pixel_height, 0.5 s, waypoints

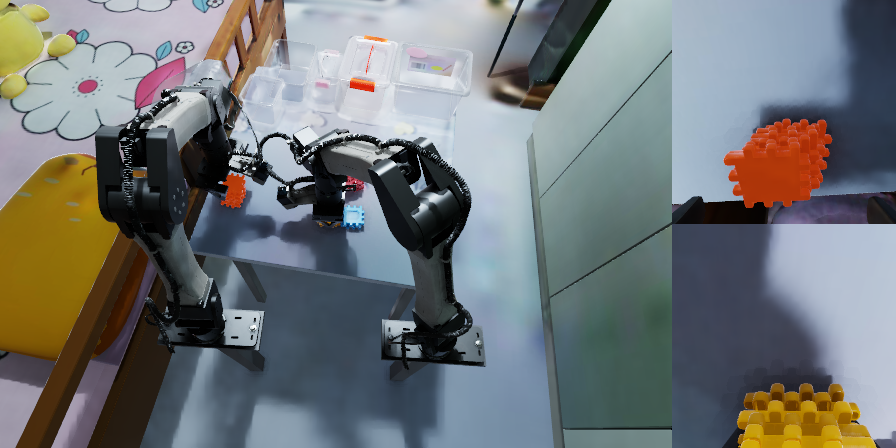R -12 809 446, 0 100 0, 5 0 100, 49. L -246 761 513, 0 100 0, -27 -1 -96, 93. Camera 828, 0 89 46, 100 0 0

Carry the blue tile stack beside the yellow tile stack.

R331216016499500499489 L230180067500500500501
